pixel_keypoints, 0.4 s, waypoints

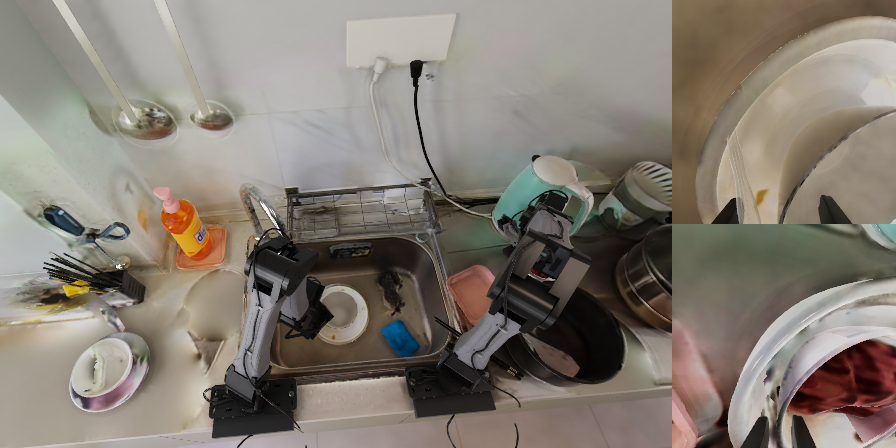R 503 111 909, 33 51 80, 90 -43 -10, 16. L -41 302 1065, 32 34 88, 68 -73 3, 47. Camera 902, -3 -57 -82

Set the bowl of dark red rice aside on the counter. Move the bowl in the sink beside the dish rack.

R693534511683567509692561510 L472639500493635500481654500
